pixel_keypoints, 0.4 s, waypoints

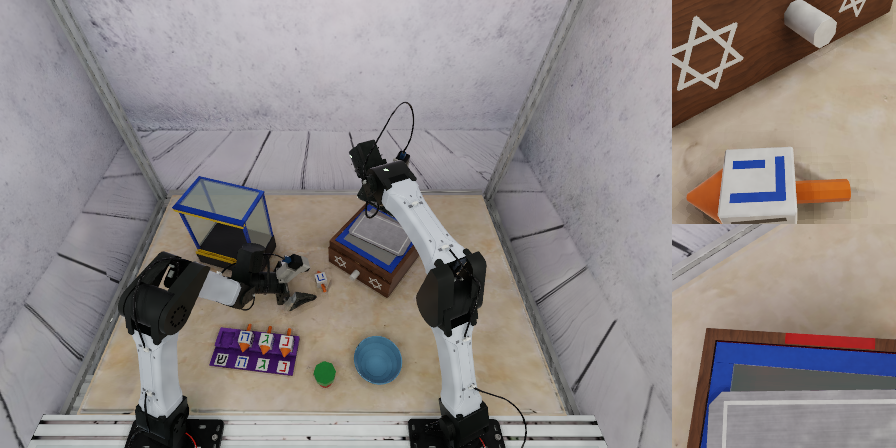R 129 -66 917, 25 4 97, 84 48 -24, 60. L -77 164 973, 88 8 46, 25 74 -62, 92. Camera 879, 0 -65 -76

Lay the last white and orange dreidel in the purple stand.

R543453500535451501563474499 L445585523490612523479559526
